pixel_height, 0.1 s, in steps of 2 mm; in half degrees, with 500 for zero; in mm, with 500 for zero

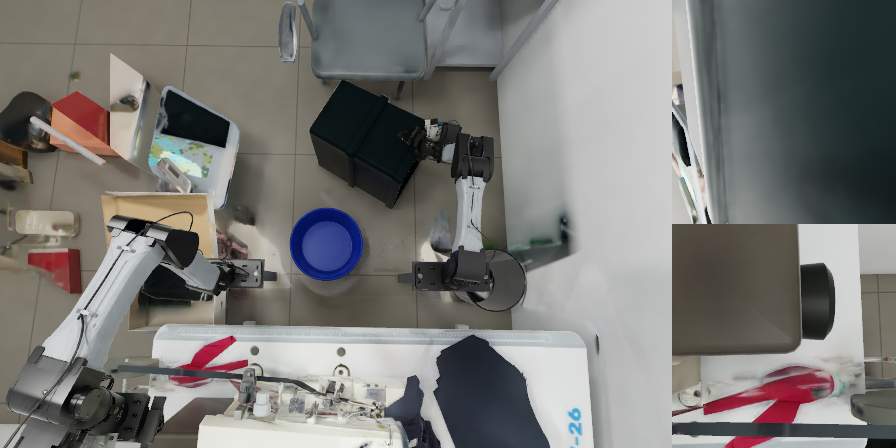R -360 672 -249, -3 88 -48, -100 -2 4, 92. L 261 1266 523, -71 54 45, 48 84 -25, 89. Camera 1705, 0 99 16, 100 0 0

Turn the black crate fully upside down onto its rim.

R133424516 L395137225502493504499
